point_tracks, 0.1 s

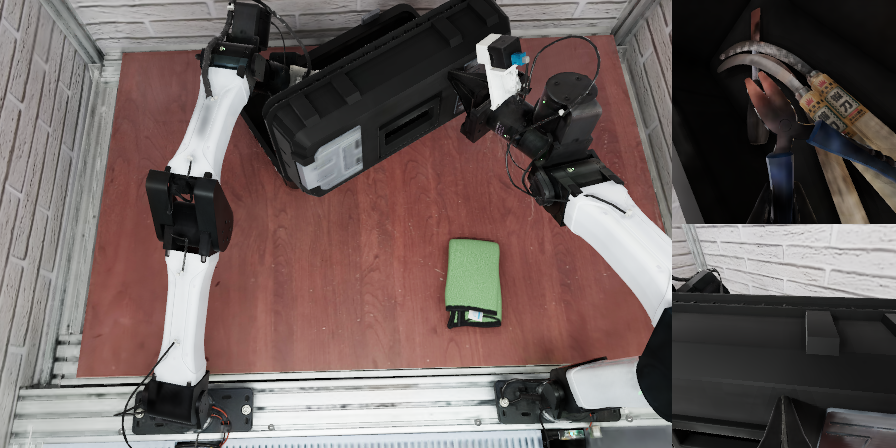R 180 -219 745, -63 -64 44, 77 -60 22, 0. L -50 -260 963, 58 -3 82, -13 98 13, 13. Camera 915, -2 -33 -94
0: (518.1, 122.9, 0.692)
1: (450.5, 82.2, 0.743)
2: (460.1, 75.1, 0.747)
10: (267.5, 77.5, 0.865)
11: (309.0, 99.3, 0.965)
12: (311.2, 81.8, 0.961)

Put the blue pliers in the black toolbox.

0: (518.1, 122.9, 0.692)
1: (450.5, 82.1, 0.743)
2: (460.1, 75.0, 0.747)
10: (274.7, 88.0, 0.888)
11: (315.7, 107.8, 0.986)
12: (317.2, 97.7, 0.984)
